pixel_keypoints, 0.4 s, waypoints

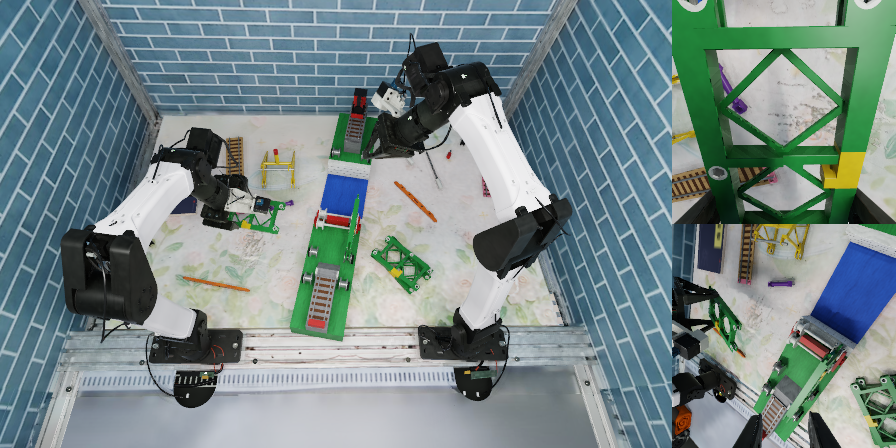R 77 -144 752, -59 31 75, 79 3 61, 30. L -233 -33 877, 24 30 92, -23 94 -25, 78. Camera 890, 2 -49 -87

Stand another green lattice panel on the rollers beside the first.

R582353517524388498542393511 L387426473419462489427428460
